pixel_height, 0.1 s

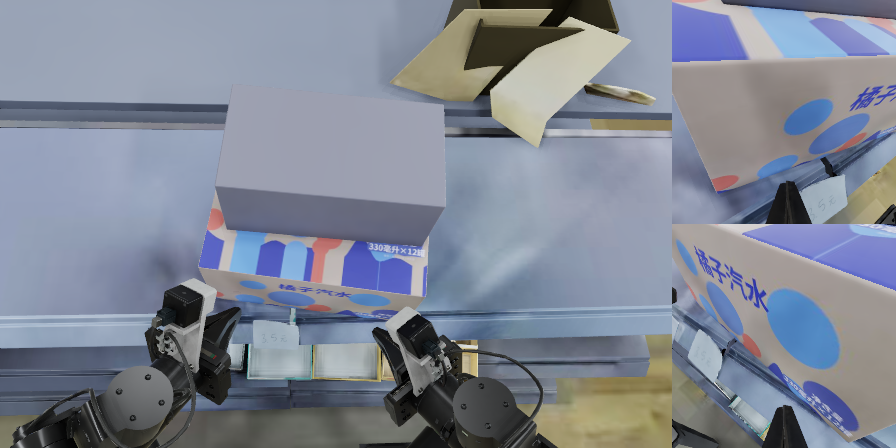R 105 666 149, -56 39 73, 79 0 61, 0. L -79 659 170, 52 36 78, 85 -21 -48, 0. Camera 708, 7 91 41, 100 -7 0

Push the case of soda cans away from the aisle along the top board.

R382334054504501503500 L232315052500499499501
